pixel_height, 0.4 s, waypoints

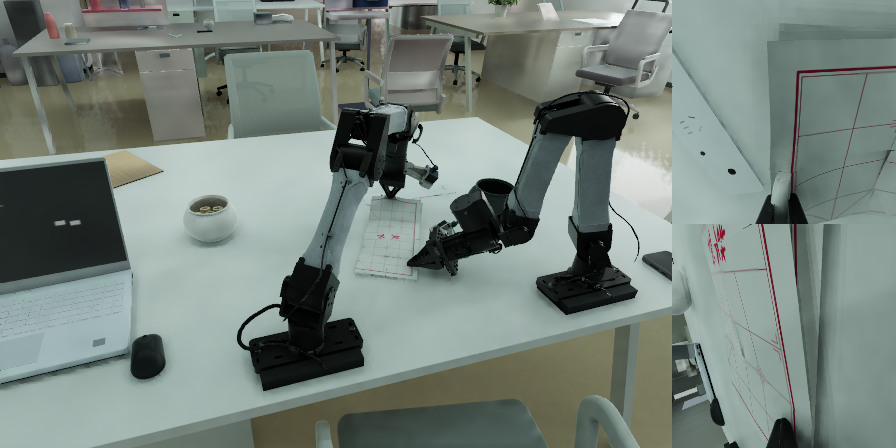R 182 617 826, -81 55 21, 53 83 -15, 0. L 154 566 1070, 1 97 26, -17 25 -95, 9. Camera 631, 0 53 85, 100 -1 0

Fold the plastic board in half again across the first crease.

R413264010499499497500 L389206019492501499512
